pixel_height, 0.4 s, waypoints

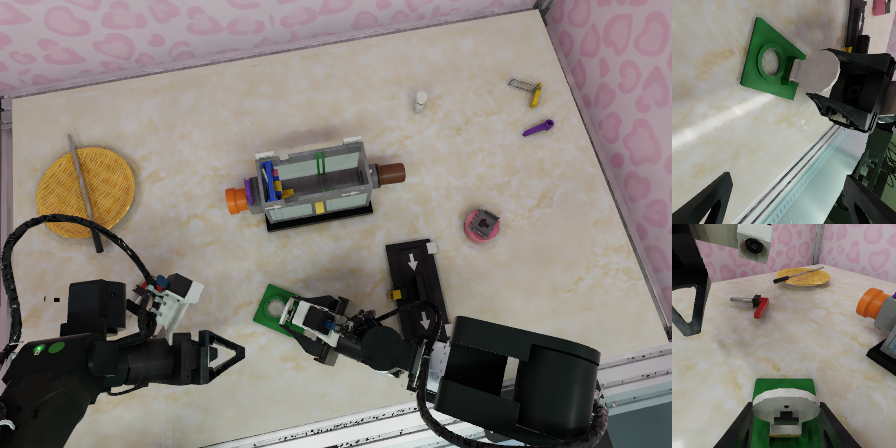R -67 712 53, -90 24 37, 38 0 93, 45. L -166 672 -8, 73 68 7, 68 -73 2, 79. Camera 767, 0 96 28, 100 0 0

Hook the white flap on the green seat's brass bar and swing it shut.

R295315056499499499489 L223354094500500500499
